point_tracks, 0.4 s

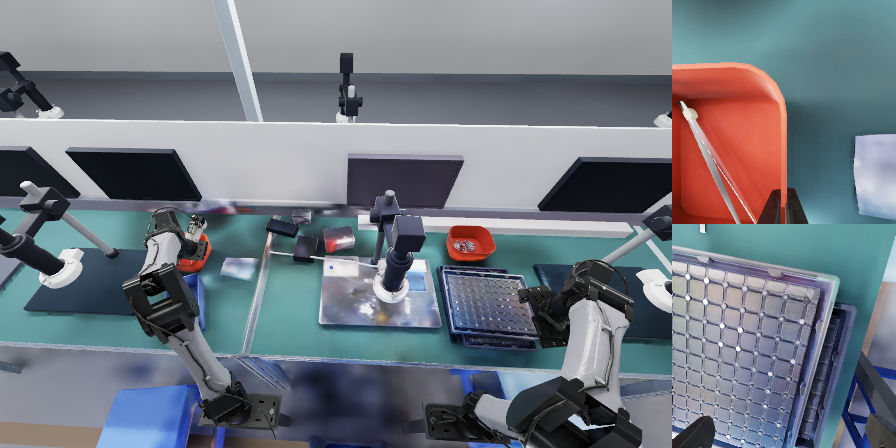R 516 250 703, 16 47 87, 10 87 -48, 91. L -485 101 962, -4 24 97, 99 14 1, 3. Camera 890, -1 -62 -78
0: (559.0, 311.3, 0.598)
1: (523.8, 298.3, 0.729)
2: (543.2, 342.8, 0.676)
10: (183.7, 247.1, 0.845)
11: (204.0, 252.7, 0.962)
12: (197.4, 251.8, 0.962)

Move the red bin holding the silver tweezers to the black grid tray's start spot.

0: (558.9, 311.4, 0.598)
1: (523.7, 298.4, 0.729)
2: (543.2, 343.0, 0.675)
10: (184.6, 246.3, 0.846)
11: (204.2, 252.1, 0.963)
12: (198.7, 251.3, 0.963)
